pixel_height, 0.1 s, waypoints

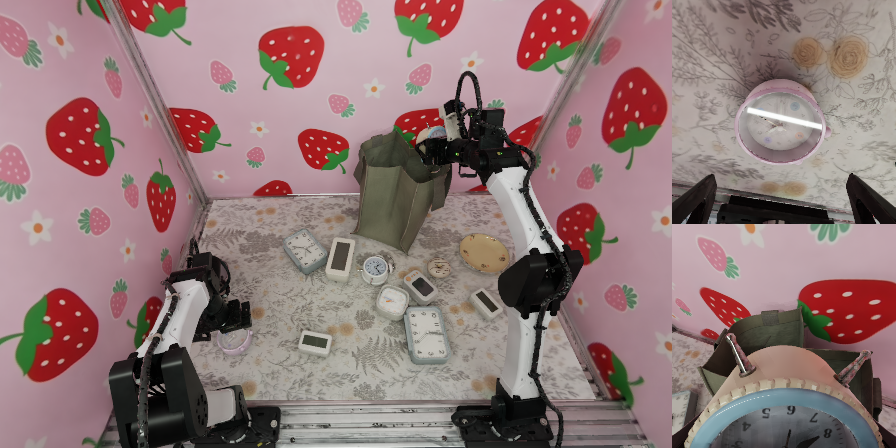R 244 531 723, -40 43 81, 91 12 39, 82. L -292 795 326, 1 100 0, 96 -1 26, 95. Camera 886, -2 76 65, 100 2 0

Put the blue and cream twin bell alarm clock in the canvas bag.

R428137361527495494459 L228331091500500499501
